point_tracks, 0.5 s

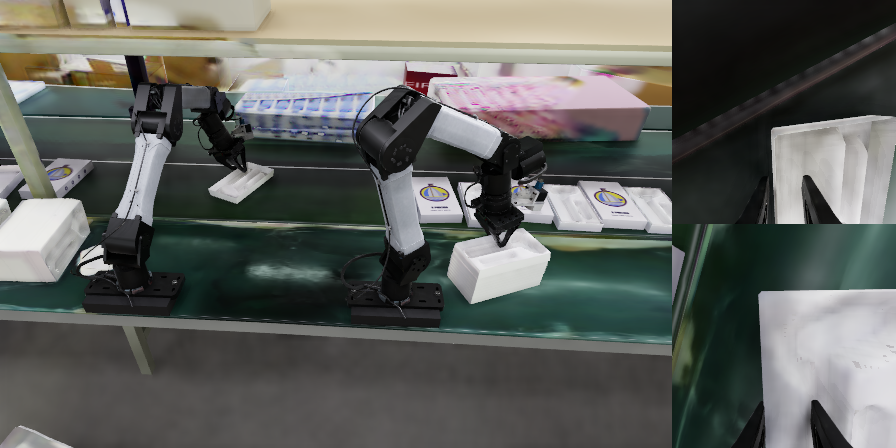R 357 31 1021, 23 74 63, 32 56 -77, 33. L -289 -167 1394, 38 71 59, 82 3 -57, 26. Camera 710, 0 -81 -59
0: (496.6, 195.9, 0.945)
1: (490.3, 231.1, 1.041)
2: (504.4, 245.1, 1.000)
10: (219.4, 135.9, 1.323)
11: (245.7, 168.5, 1.381)
12: (235.0, 169.0, 1.407)

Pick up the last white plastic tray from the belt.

0: (495.7, 198.8, 0.948)
1: (489.9, 234.0, 1.043)
2: (502.9, 247.0, 1.006)
10: (218.0, 134.9, 1.322)
11: (244.9, 166.8, 1.383)
12: (234.0, 167.4, 1.408)
